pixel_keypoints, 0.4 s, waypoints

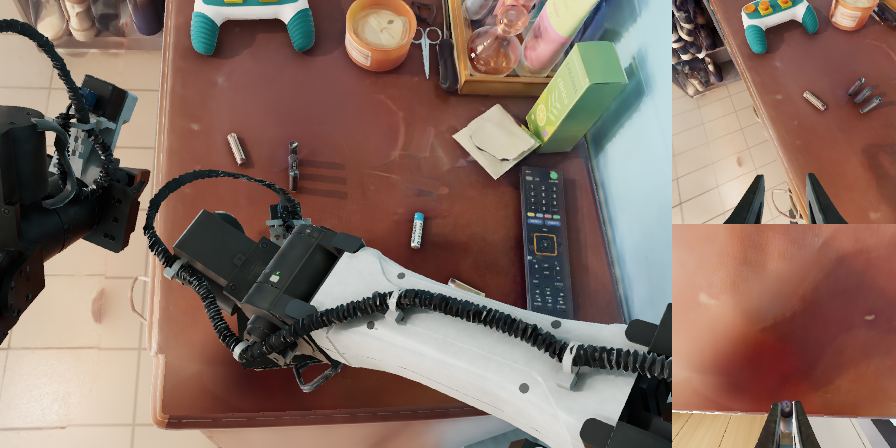R -40 111 673, -6 25 97, 99 -10 8, 9. L -210 -51 670, 24 -37 90, 92 37 -9, 30. Camera 732, 7 -39 -92

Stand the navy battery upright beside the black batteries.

R456650447442587459463586457 L218489500
